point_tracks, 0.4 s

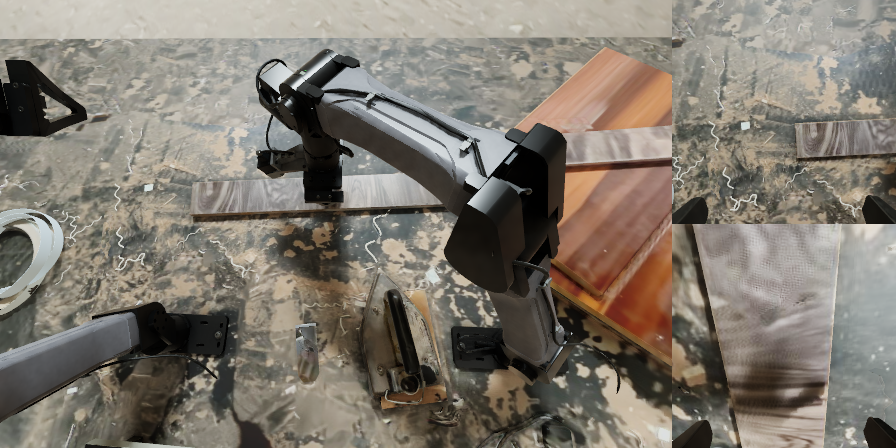R -21 -87 552, 1 28 96, 0 -96 28, 92. L -354 -132 322, 5 -21 98, 100 1 -5, 92. Camera 566, -3 -29 -96
0: (322.0, 148.4, 0.437)
1: (325.3, 206.9, 0.537)
2: (326.0, 155.9, 0.568)
10: (-144.6, 80.4, 0.205)
11: (80.8, 111.0, 0.319)
12: (-9.3, 112.3, 0.325)

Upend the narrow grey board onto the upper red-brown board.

0: (321.2, 153.9, 0.446)
1: (327.1, 211.3, 0.544)
2: (326.6, 161.4, 0.577)
